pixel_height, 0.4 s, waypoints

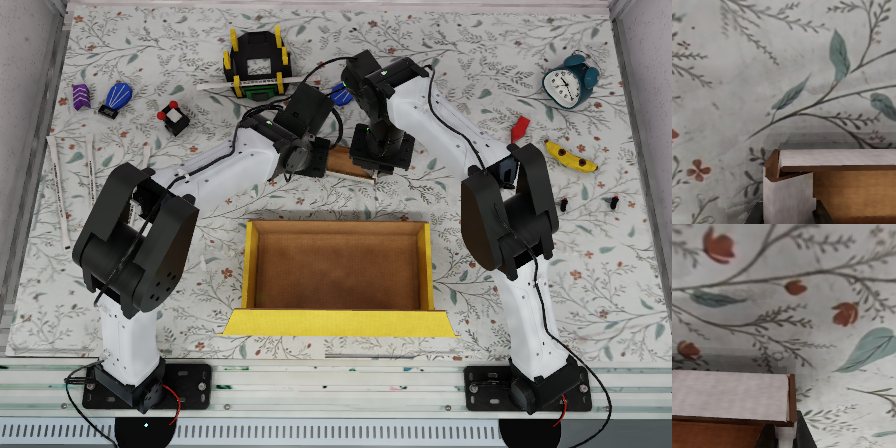R 80 845 380, -4 100 -9, 97 2 -22, 8. L -46 845 408, 14 91 38, 97 -5 -22, 21. Camera 867, 1 95 31, 100 -1 0

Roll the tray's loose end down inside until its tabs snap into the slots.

R379168022503499496493 L291135071496504483495
